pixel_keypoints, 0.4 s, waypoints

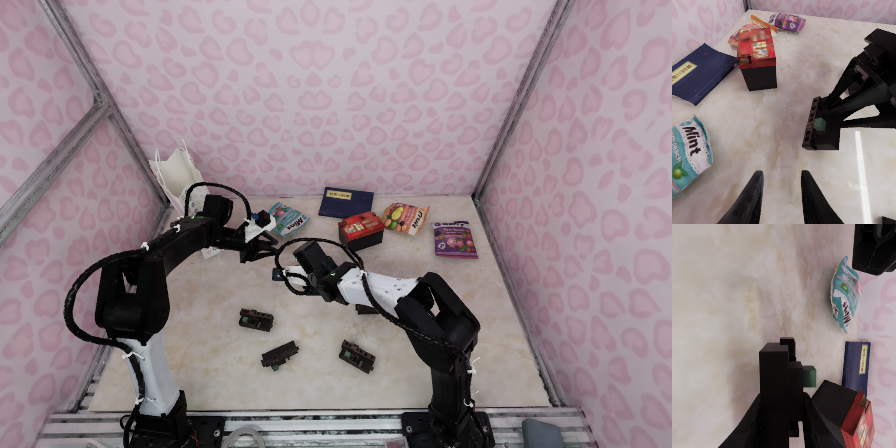R -71 133 929, -29 1 96, 5 -100 2, 30. L -176 66 930, 83 21 52, 22 73 -65, 33. Camera 880, -1 -65 -76

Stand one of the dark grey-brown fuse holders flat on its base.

R484587549476573544476563540 L397523500439543504438526497
